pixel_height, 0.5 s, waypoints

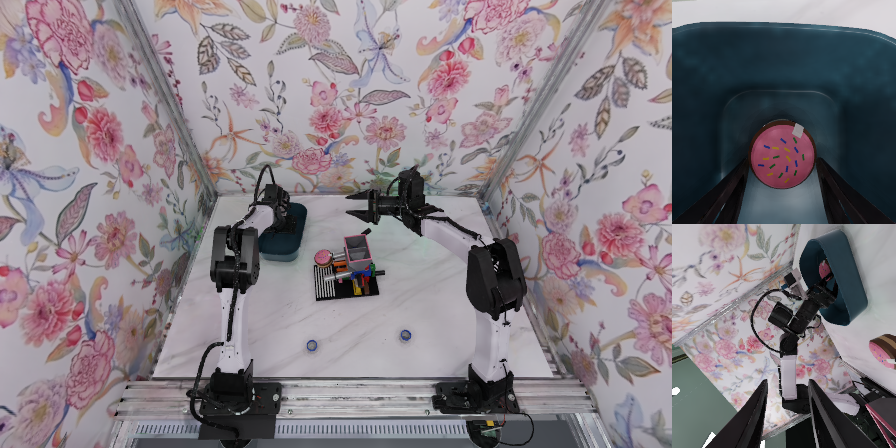R 50 630 590, -96 19 21, 5 84 -54, 41. L -187 855 676, 8 90 44, 99 -4 -9, 71. Camera 882, 1 77 63, 100 -1 0

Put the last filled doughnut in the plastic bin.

R350205251500500500501 L282223062503500500501
